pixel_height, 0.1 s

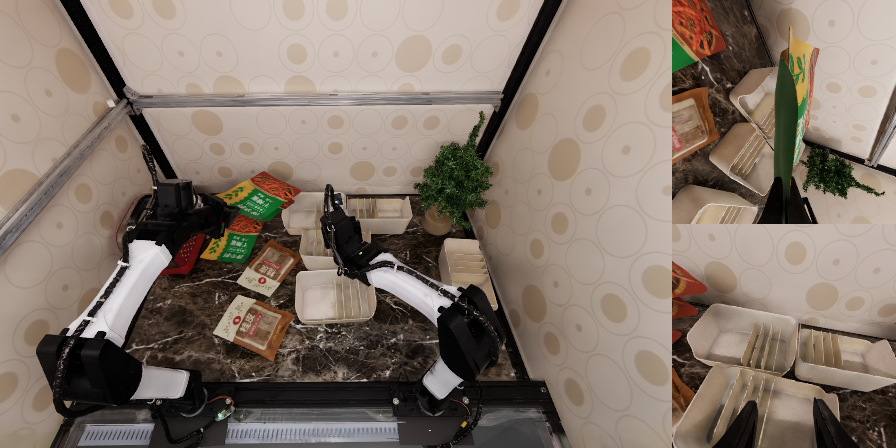R 13 652 541, -6 40 91, 98 -14 13, 41. L -275 599 534, 40 54 74, 30 -84 45, 3. Camera 889, 0 78 63, 100 0 0

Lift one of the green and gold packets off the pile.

R342219207485504503499 L226206288509486493497
